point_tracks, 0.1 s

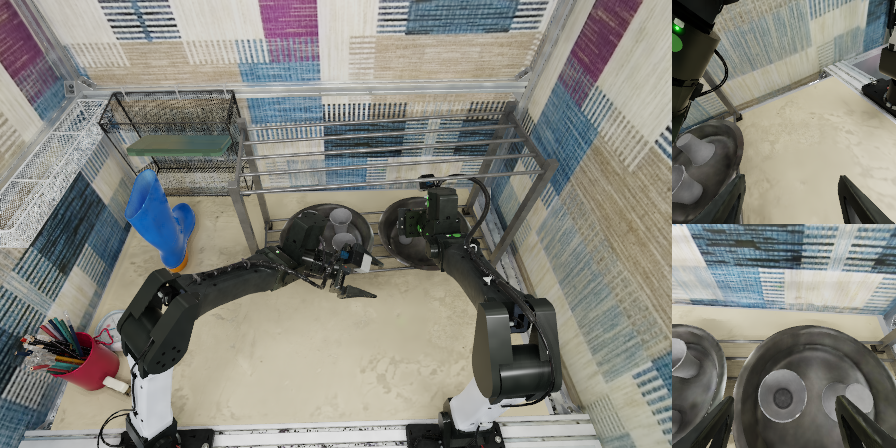R 206 -28 912, -8 -31 95, 99 -9 6, 78. L 85 122 788, 95 30 9, -25 89 -38, 68. Camera 885, -1 -63 -78
0: (432.3, 228.2, 0.798)
1: (397.5, 214.9, 0.909)
2: (435.2, 211.5, 0.914)
10: (322.9, 263.3, 0.777)
11: (370.3, 298.4, 0.771)
12: (378.5, 260.5, 0.805)

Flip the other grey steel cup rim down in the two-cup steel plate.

0: (427.9, 230.3, 0.827)
1: (395.0, 221.1, 0.941)
2: (431.6, 218.1, 0.947)
10: (322.9, 263.3, 0.777)
11: (370.3, 298.4, 0.772)
12: (378.5, 260.5, 0.805)
